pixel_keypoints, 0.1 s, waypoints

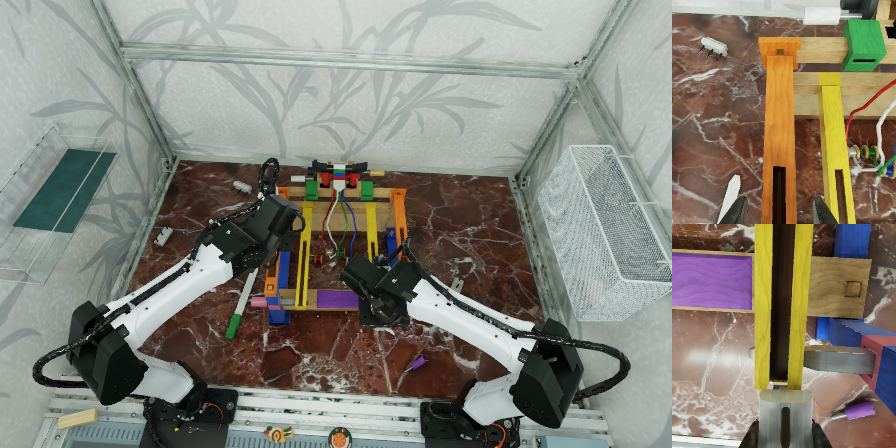R 96 206 873, -1 39 92, 100 -2 1, 26. L -141 10 902, 0 -20 98, 100 0 0, 36. Camera 967, 0 -57 -82

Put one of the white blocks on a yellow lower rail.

R549630496533641500550641499 L430525501449506501428506501
